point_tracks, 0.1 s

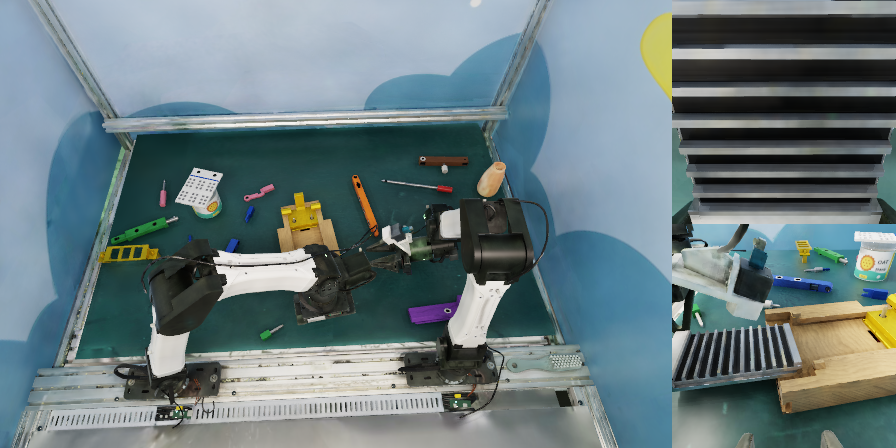R 87 77 974, -97 16 18, -4 -85 52, 33. L -26 210 939, 0 53 85, 98 -18 11, 84. Camera 946, 0 -54 -84
0: (421.8, 248.4, 0.952)
1: (372.9, 265.7, 0.960)
2: (370.9, 246.2, 0.988)
10: (323.1, 294.1, 0.838)
11: (346.4, 309.3, 0.945)
12: (302.8, 318.5, 0.934)

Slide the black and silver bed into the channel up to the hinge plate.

0: (421.9, 248.7, 0.952)
1: (373.0, 265.7, 0.960)
2: (371.1, 246.8, 0.987)
10: (321.9, 291.6, 0.840)
11: (342.6, 307.4, 0.947)
12: (304.0, 316.0, 0.936)
